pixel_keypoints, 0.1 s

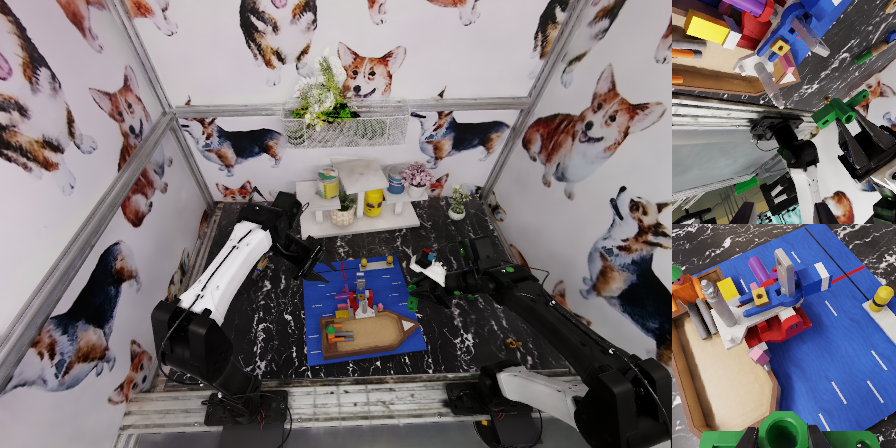R 211 173 765, -73 27 63, 35 -65 67, 21. L -20 121 709, 69 55 47, 57 -81 10, 31. Camera 863, -2 -66 -75

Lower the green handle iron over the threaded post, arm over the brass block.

R614582491566595481566585463 L455537500497563499487584500
